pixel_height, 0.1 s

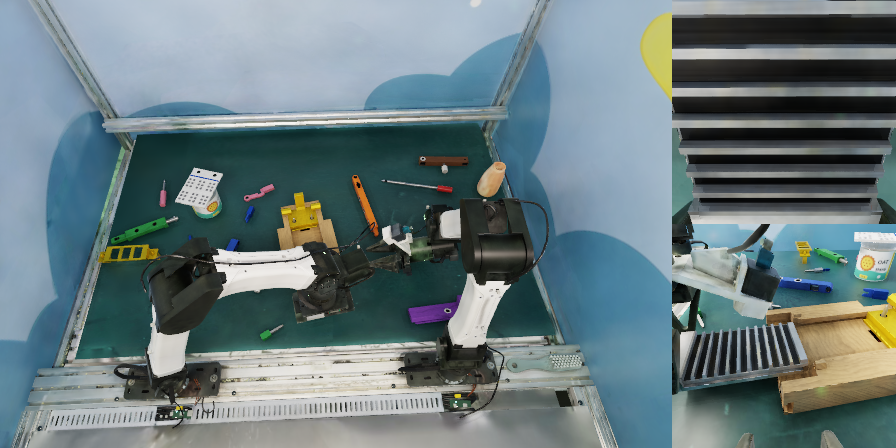R 88 864 456, -97 24 -4, -4 0 100, 33. L -28 906 331, 1 100 0, 97 -1 23, 84. Camera 946, 0 84 54, 100 0 0

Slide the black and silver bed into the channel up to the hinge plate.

R372256083500500500499 L323310040500500501489
